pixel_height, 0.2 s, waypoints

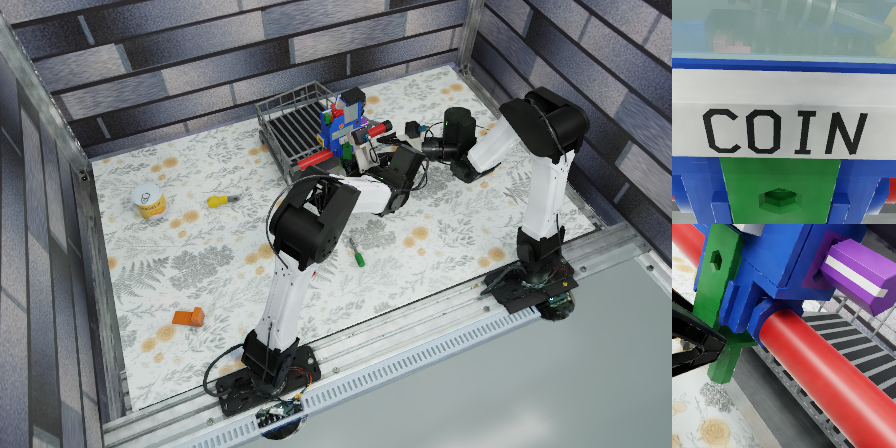R 107 830 831, -98 11 14, 10 -33 94, 38. L 29 826 786, -52 29 81, 84 -1 54, 24. Camera 955, 0 81 59, 100 0 0

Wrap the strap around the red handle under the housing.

R381148125500500500501 L349161129499501501490
